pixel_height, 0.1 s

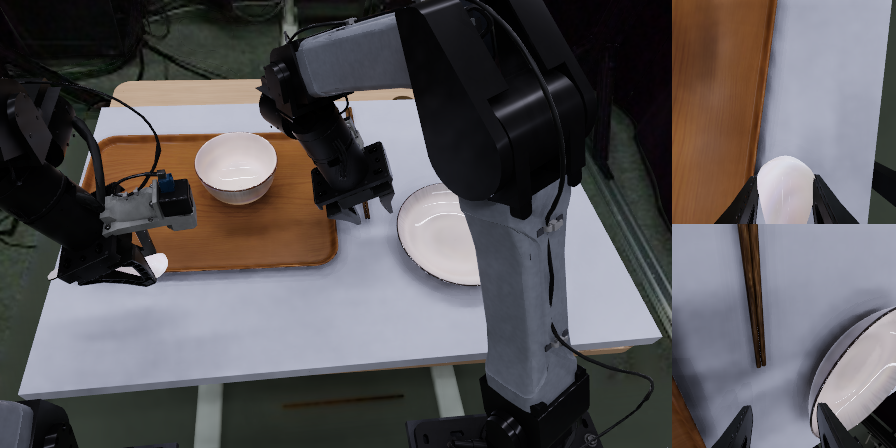R 78 521 410, 46 89 1, 88 -45 12, 46. L -200 488 292, 41 91 5, 22 -5 -97, 38. Camera 564, 4 80 59, 100 -5 0

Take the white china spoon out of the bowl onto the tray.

R383217051508501481499 L139289063510508487490
